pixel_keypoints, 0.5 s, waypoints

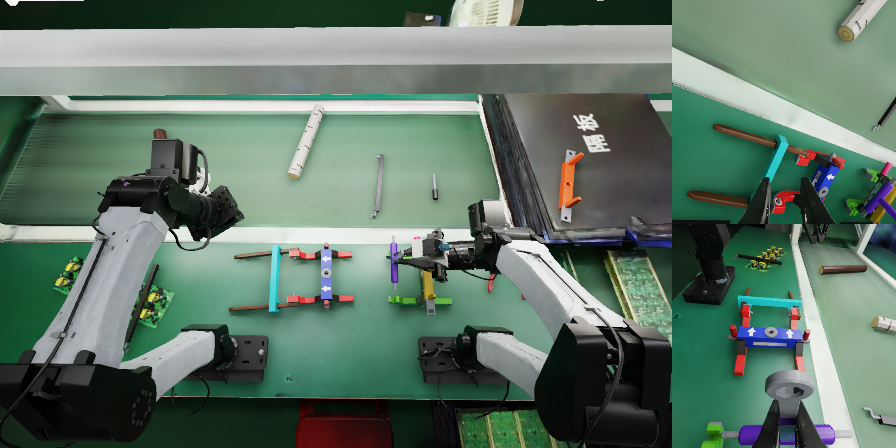R 136 72 655, -92 9 38, 2 -96 27, 12. L -215 -11 658, 25 10 96, 83 -53 -15, 23. Camera 773, -2 -38 -92

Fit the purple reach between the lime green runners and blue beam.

R624557520565571511564557509 L360479490406479494387497495
